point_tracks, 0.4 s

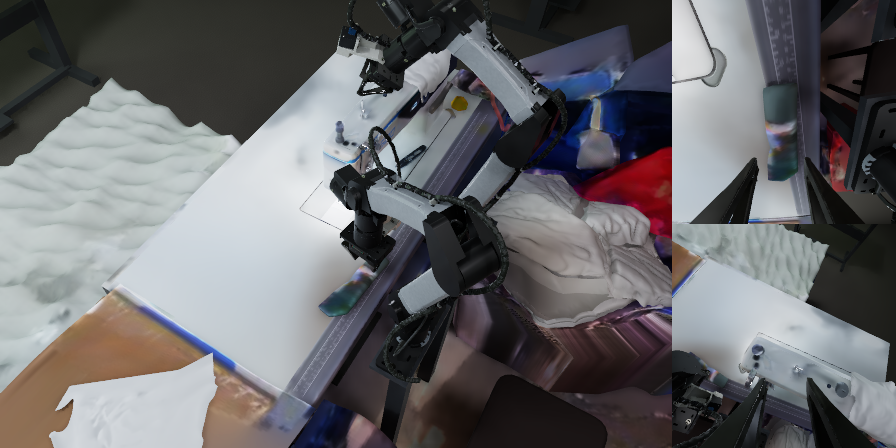R 57 -284 1162, -58 30 76, 14 -88 46, 42. L 64 80 1240, 0 60 80, 76 52 -39, 48. Camera 1097, 0 -61 -79
0: (404.1, 51.6, 1.071)
1: (362.3, 94.9, 1.148)
2: (366.0, 71.4, 1.176)
10: (368.4, 227.9, 1.144)
11: (378.2, 269.9, 1.227)
12: (353.6, 252.8, 1.253)

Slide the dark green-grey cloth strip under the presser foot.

0: (399.2, 55.2, 1.083)
1: (360.2, 100.0, 1.159)
2: (364.2, 77.6, 1.190)
10: (369.5, 230.9, 1.144)
11: (379.2, 273.3, 1.225)
12: (354.5, 256.2, 1.252)
